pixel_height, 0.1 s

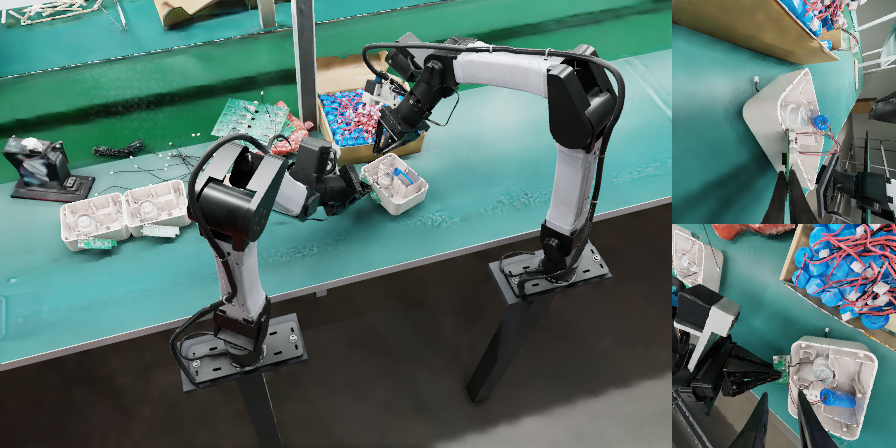R 94 879 802, -51 85 -15, 66 49 56, 22. L 64 946 749, 71 53 46, 59 -81 2, 2. Camera 1004, 0 82 57, 100 0 0

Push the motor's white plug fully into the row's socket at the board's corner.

R374154103500500499502 L366190058500500500498
